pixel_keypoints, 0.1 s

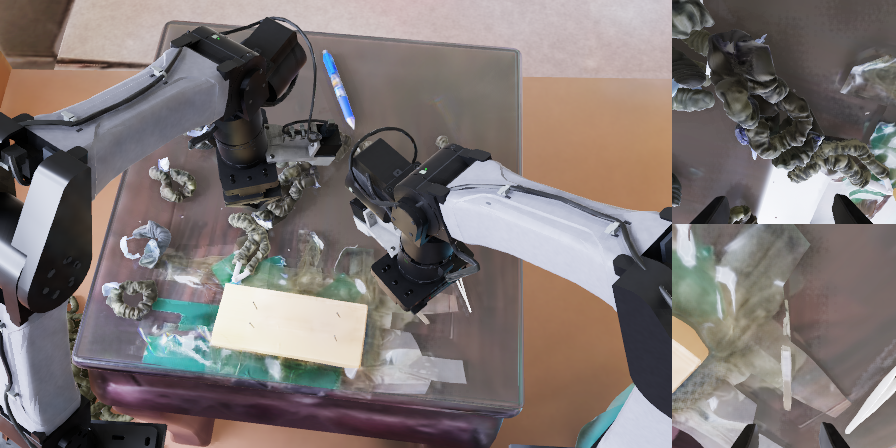R 99 82 838, 2 46 89, 78 -56 27, 37. L -106 -53 878, 2 40 92, 20 90 -39, 63. Camera 843, 0 -44 -90

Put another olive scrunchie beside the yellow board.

R580543536553622532589579533 L419382524445482527428406520
